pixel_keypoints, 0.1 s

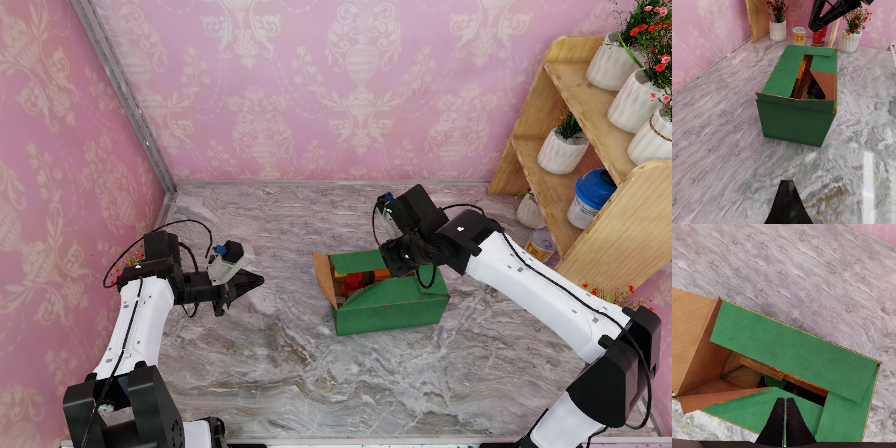R 116 61 805, -23 15 96, 88 -40 27, 3. L -155 113 790, 84 -2 54, 38 72 -58, 0. Camera 891, 0 -62 -78

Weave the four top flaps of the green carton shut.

R565552453539555464553546463 L360594500424591500421579500
